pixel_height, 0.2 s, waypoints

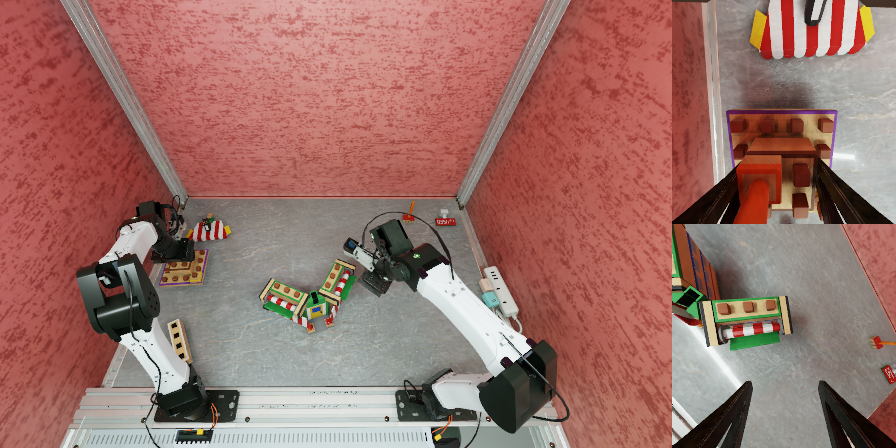R 103 699 407, -26 87 42, 53 -24 81, 68. L -485 815 521, -5 97 26, 100 3 9, 63. Camera 893, 1 77 63, 100 -1 0

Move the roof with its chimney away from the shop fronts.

R371272194500500500501 L183260070499500497487
